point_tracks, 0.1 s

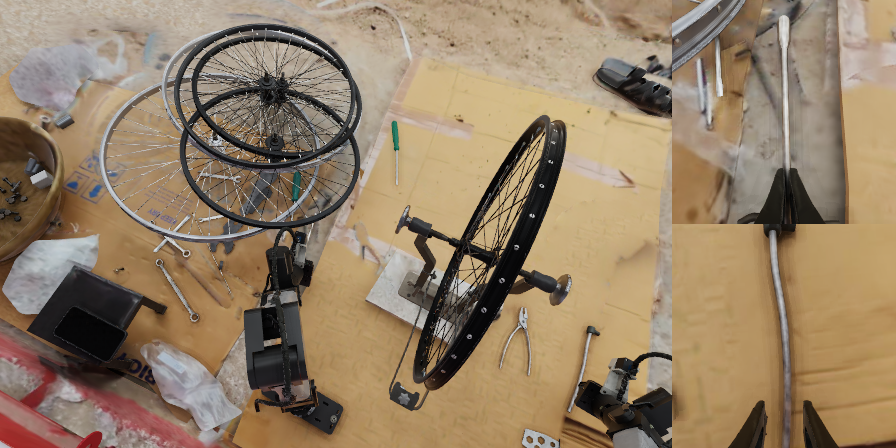R 606 398 898, 23 2 97, 85 48 -21, 28. L -99 100 1078, 17 -33 93, 97 24 -9, 6. Camera 1040, 0 -41 -91
0: (612.9, 413.7, 0.782)
1: (578.7, 384.1, 0.903)
2: (598.4, 395.5, 0.893)
10: (289.8, 277.9, 0.967)
11: (305.8, 259.8, 1.077)
12: (297.2, 257.5, 1.079)

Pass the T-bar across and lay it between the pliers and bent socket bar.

0: (612.9, 413.7, 0.782)
1: (578.5, 384.1, 0.903)
2: (598.4, 395.6, 0.893)
10: (288.6, 274.8, 0.958)
11: (303.7, 254.8, 1.067)
12: (296.9, 253.0, 1.069)
